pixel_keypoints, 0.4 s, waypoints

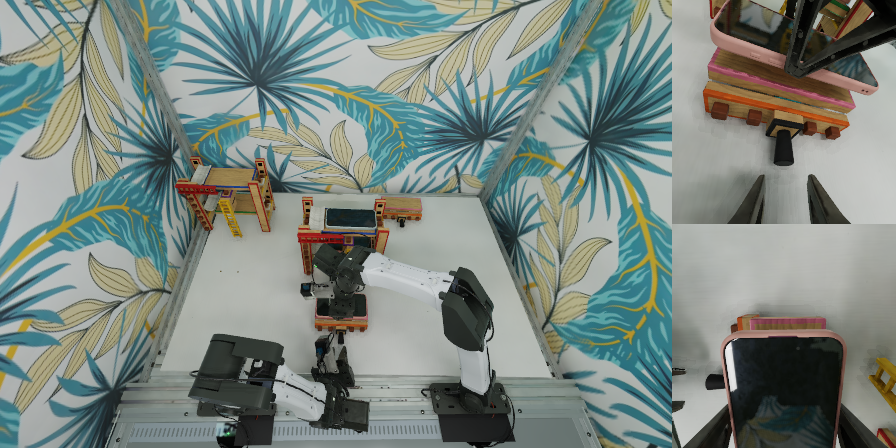R 3 236 848, -19 61 77, 1 -78 62, 74. L 7 358 811, 18 -40 90, 94 -20 -28, 31. Camera 896, 2 -62 -78

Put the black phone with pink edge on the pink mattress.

R509596517500635532500609500 L494748500510688501495690499
